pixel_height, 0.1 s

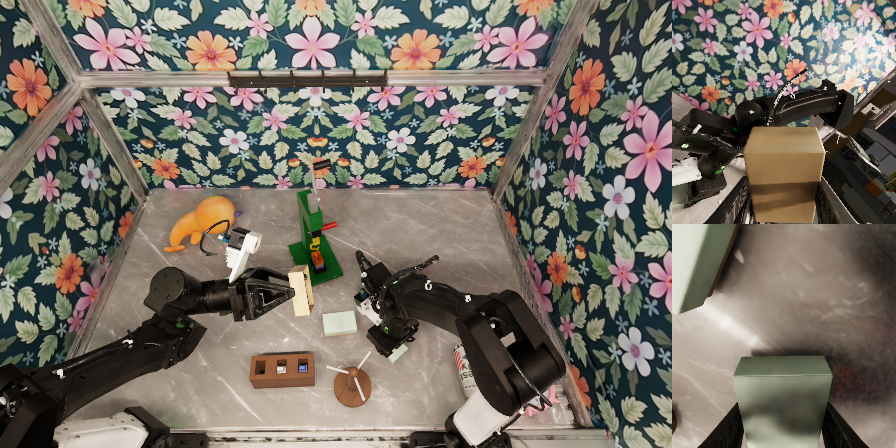R 118 863 349, -1 100 2, 77 0 64, 52. L -83 566 325, 99 -16 2, -9 -66 -75, 46. Camera 885, -1 77 64, 100 1 0

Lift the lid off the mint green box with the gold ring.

R390344021499500498498 L291288319500500500497
